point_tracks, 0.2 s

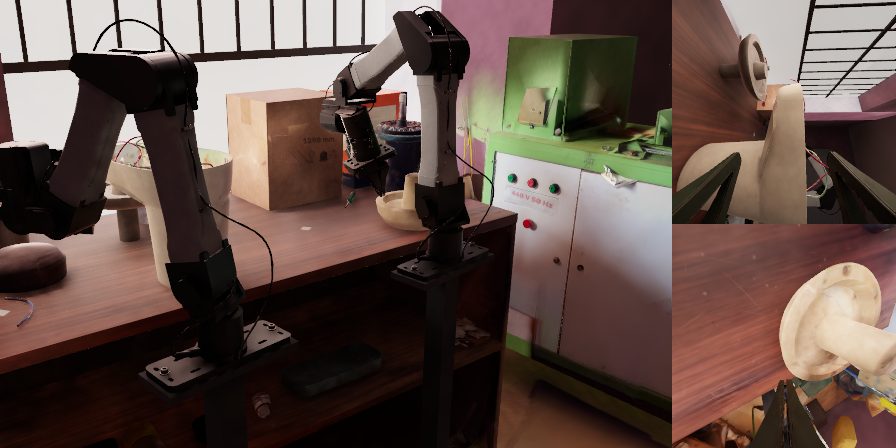R 98 -72 1473, 32 84 44, 87 -44 20, 4. L -416 -69 1127, 16 -30 94, 1 -95 -31, 91. Camera 488, 0 -95 -32
0: (363.9, 142.1, 1.420)
1: (375.8, 193.4, 1.470)
2: (385.2, 188.7, 1.475)
10: (47.1, 202.3, 1.014)
11: (84.3, 150.3, 1.110)
12: (90.9, 214.7, 1.144)

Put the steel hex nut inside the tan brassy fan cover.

0: (370.3, 137.1, 1.421)
1: (383.7, 186.4, 1.478)
2: (391.4, 182.1, 1.481)
10: (47.1, 202.3, 1.014)
11: (84.3, 150.0, 1.110)
12: (91.0, 214.9, 1.144)
